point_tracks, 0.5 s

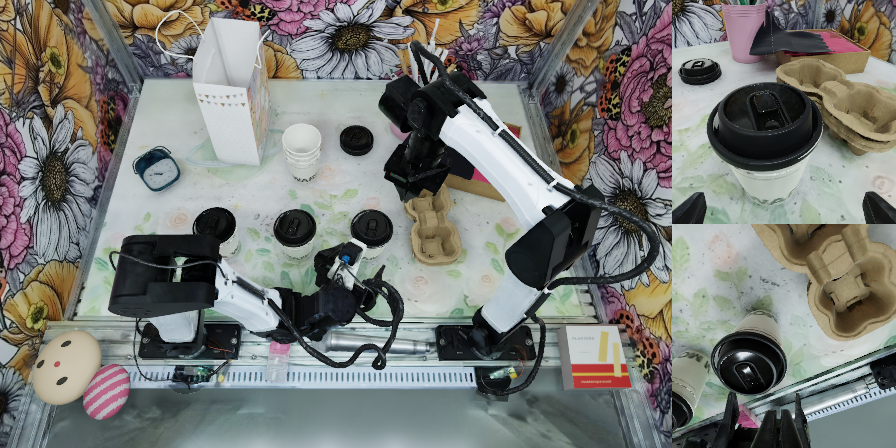R 135 -53 794, -8 52 85, 86 47 -20, 4. L 50 73 851, 51 -59 63, 85 46 -26, 93. Camera 889, 2 -46 -89
0: (422.8, 154.7, 0.692)
1: (400.6, 193.3, 0.797)
2: (412.1, 199.1, 0.792)
10: (329.9, 300.7, 0.776)
11: (384.6, 273.1, 0.836)
12: (336.9, 246.3, 0.865)

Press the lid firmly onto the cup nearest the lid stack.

0: (426.9, 157.9, 0.690)
1: (406.9, 197.0, 0.795)
2: (418.2, 202.3, 0.789)
10: (322.6, 305.2, 0.775)
11: (375.2, 277.5, 0.844)
12: (327.0, 250.9, 0.867)
